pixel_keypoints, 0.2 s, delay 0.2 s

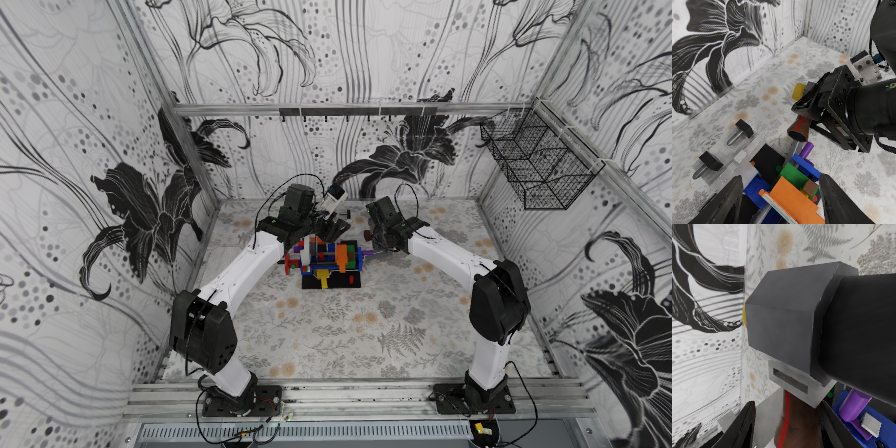R 133 23 923, -8 -3 100, 18 98 4, 47. L 10 -9 819, 66 -6 75, 63 59 -51, 55. Camera 895, -1 -64 -77

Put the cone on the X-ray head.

R546528438535509447540535447 L462503493501508502479491507
